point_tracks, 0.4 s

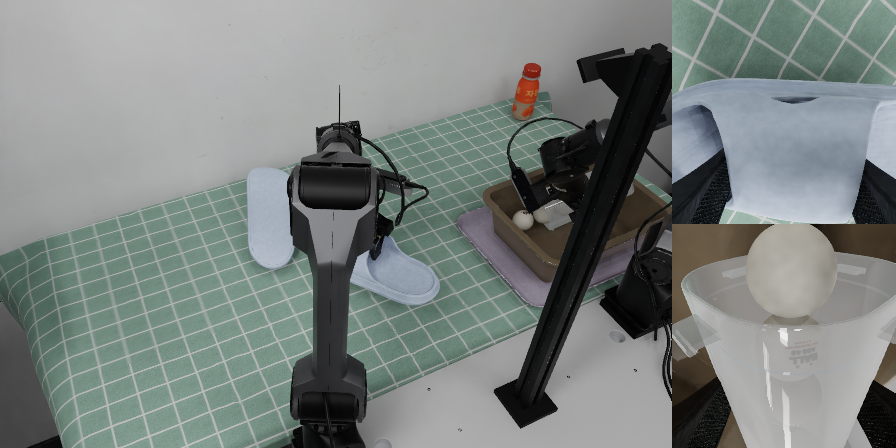R 461 -52 1192, 46 22 86, -30 -87 39, 75. L 39 36 1081, 15 72 68, 83 29 -48, 66. Camera 872, 0 -72 -69
0: (567.6, 179.2, 1.089)
1: (587.8, 218.5, 1.174)
2: (565.4, 176.0, 1.211)
10: (349.1, 193.1, 0.999)
11: (379.5, 252.6, 1.060)
12: (337.7, 237.5, 1.101)

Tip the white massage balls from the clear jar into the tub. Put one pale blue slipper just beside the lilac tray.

0: (580.3, 171.3, 1.084)
1: (602.6, 197.9, 1.171)
2: (588.3, 174.1, 1.192)
10: (378.7, 199.9, 1.013)
11: (391.3, 260.9, 1.074)
12: (374.7, 247.8, 1.104)
